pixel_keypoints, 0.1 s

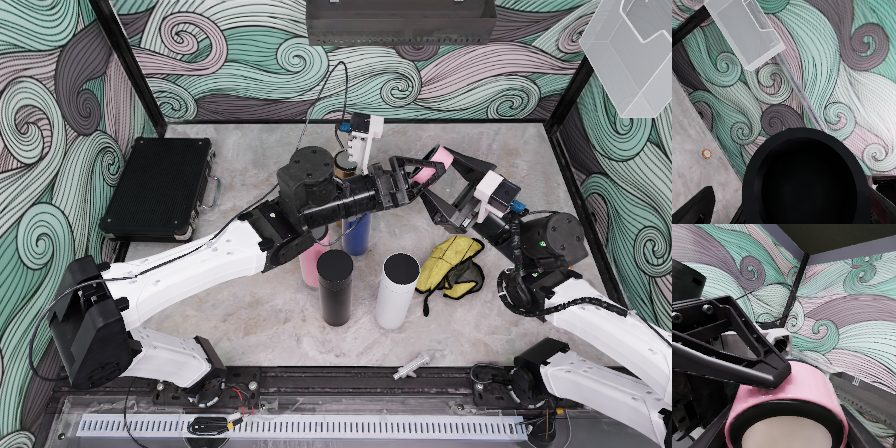R 146 -79 613, -77 -63 -7, 63 -77 9, 64. L 131 -73 617, 95 -29 15, 15 -3 -99, 93. Camera 858, -1 -55 -83

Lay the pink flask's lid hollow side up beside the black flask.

R657497500584447501612395499 L515452495604400496577418490
